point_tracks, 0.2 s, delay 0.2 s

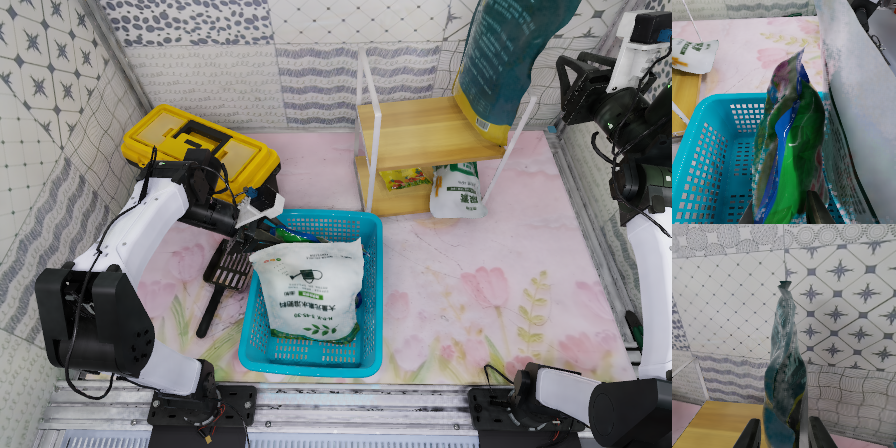R 346 -235 585, -25 -81 52, 97 -20 14, 32. L -95 27 734, 87 33 36, -9 84 -54, 27. Camera 842, -3 -55 -84
0: (625.7, 118.3, 0.522)
1: (558.3, 65.0, 0.582)
2: (589.8, 59.9, 0.589)
10: (219.4, 216.7, 0.691)
11: (281.6, 249.8, 0.722)
12: (285.8, 227.7, 0.747)

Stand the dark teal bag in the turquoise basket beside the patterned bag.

0: (624.8, 122.0, 0.524)
1: (555.4, 71.3, 0.586)
2: (585.9, 67.1, 0.595)
10: (219.4, 216.7, 0.691)
11: (281.9, 248.5, 0.723)
12: (285.6, 228.9, 0.746)
